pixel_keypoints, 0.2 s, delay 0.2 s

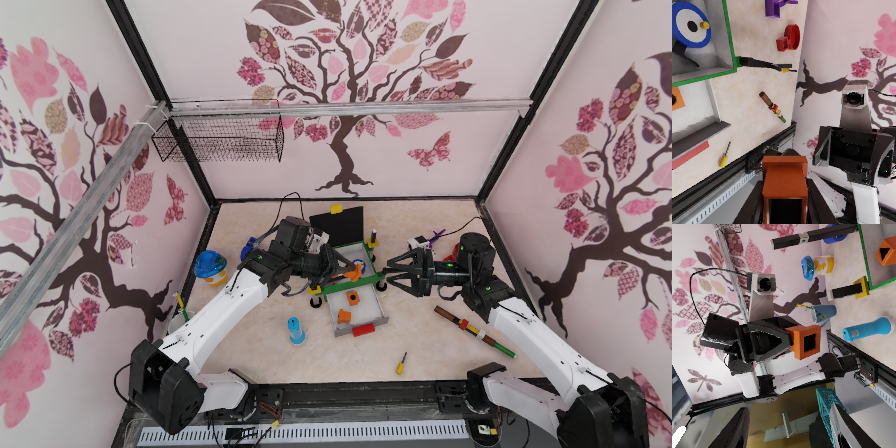R 137 115 686, -99 0 16, 11 77 63, 61. L 29 117 720, 85 19 49, 48 -65 -58, 26. Camera 888, -1 -64 -77

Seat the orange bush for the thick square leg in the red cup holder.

R608566492557541480553577493 L464556488514551452513558436
